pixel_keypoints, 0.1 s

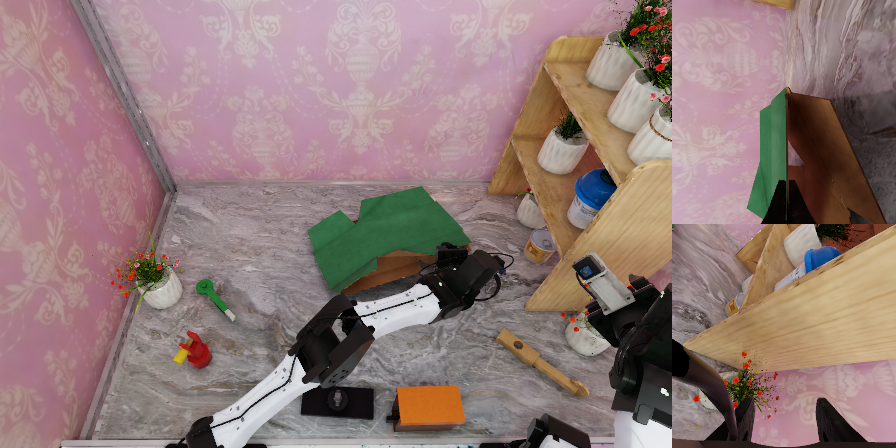R 473 107 662, 38 -39 84, 60 -59 -54, 46. L 267 55 964, 9 -52 85, 10 85 51, 3. Camera 891, 0 -62 -78

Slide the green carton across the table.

R801662500764609498800581502 L618580499610535496610528500
